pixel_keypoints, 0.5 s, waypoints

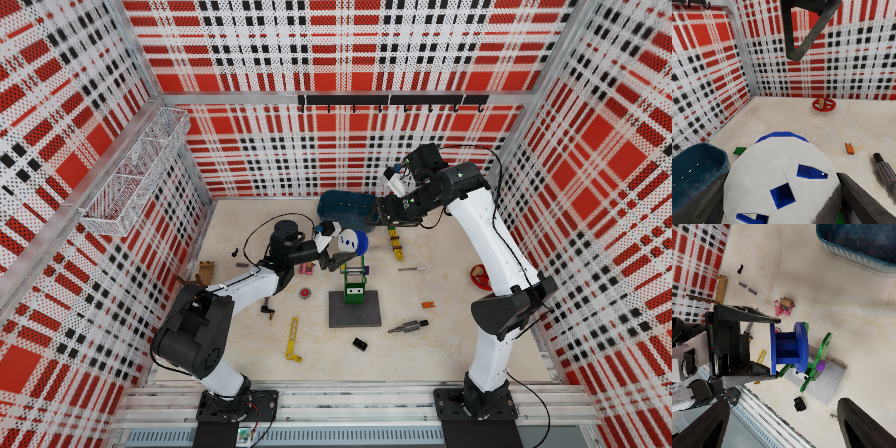R 112 -6 744, -60 34 72, 77 4 63, 76. L 32 51 812, 93 -20 31, 34 80 -49, 74. Camera 895, 0 -64 -77

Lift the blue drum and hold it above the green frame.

R574474529523499520550503525 L471539485520545480510505468
